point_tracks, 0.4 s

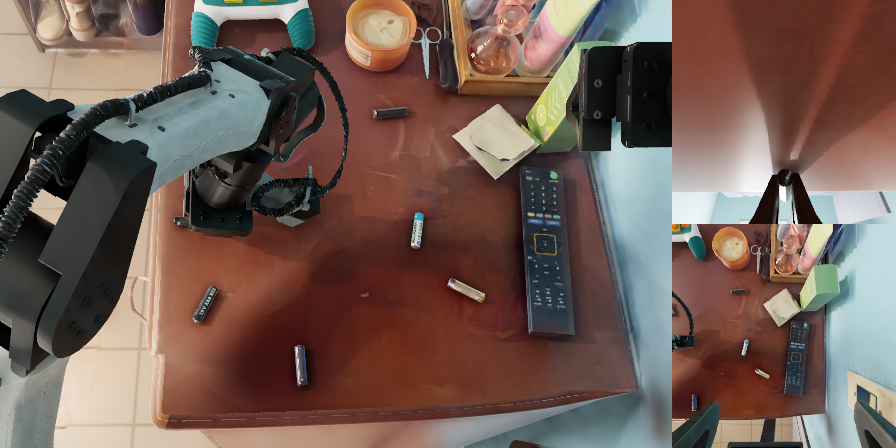R 230 -89 508, -7 -9 99, 100 -2 7, 94. L -154 -8 774, -40 38 83, 6 92 -39, 9. Camera 732, 7 -39 -92
0: (744.7, 89.3, 0.389)
1: (565.1, 108.0, 0.505)
2: (710.3, 106.5, 0.512)
10: (230.7, 171.0, 0.674)
11: (202.6, 229.1, 0.768)
12: (203.0, 205.9, 0.780)

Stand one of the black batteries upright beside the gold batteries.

0: (744.8, 89.3, 0.389)
1: (565.2, 108.0, 0.504)
2: (710.4, 106.5, 0.512)
10: (205.8, 157.8, 0.646)
11: (202.0, 218.2, 0.749)
12: (202.2, 202.1, 0.757)
